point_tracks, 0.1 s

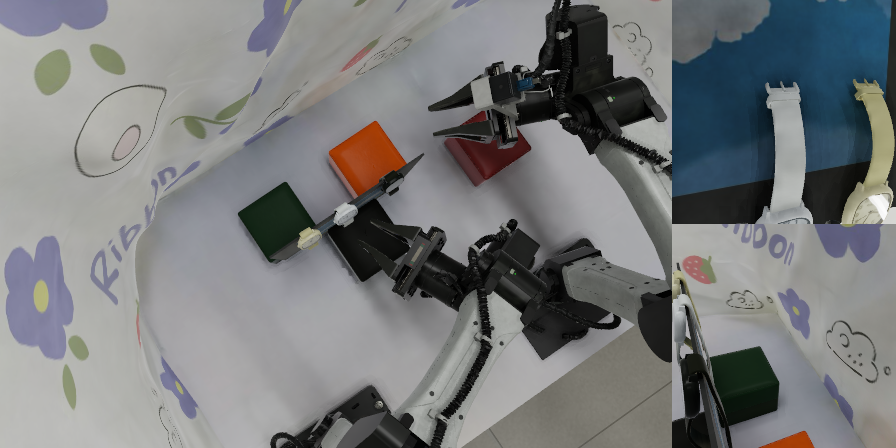R 137 -137 718, -96 18 19, -17 -98 4, 31. L 50 16 758, -81 -49 33, -54 84 -7, 30. Camera 977, 0 -11 -99
0: (533.8, 100.1, 0.695)
1: (443.4, 139.2, 0.717)
2: (436.4, 101.4, 0.719)
10: (447.1, 280.2, 0.718)
11: (362.3, 250.4, 0.756)
12: (381.6, 220.0, 0.760)

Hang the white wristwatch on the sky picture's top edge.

done
